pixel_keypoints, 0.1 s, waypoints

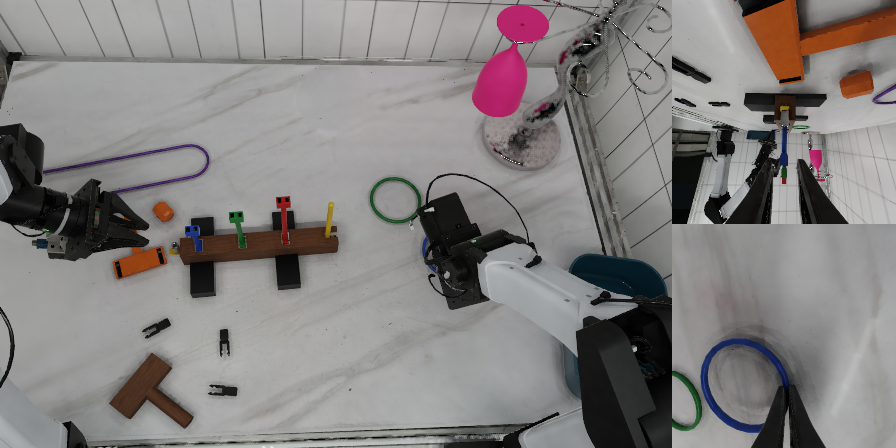R 205 85 891, 19 13 97, 25 95 -18, 6. L -294 16 793, 68 26 68, -11 -89 45, 23. Camera 849, 6 -42 -90

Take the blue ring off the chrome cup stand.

R628577503625575501628593502 L221484500305496502303538500
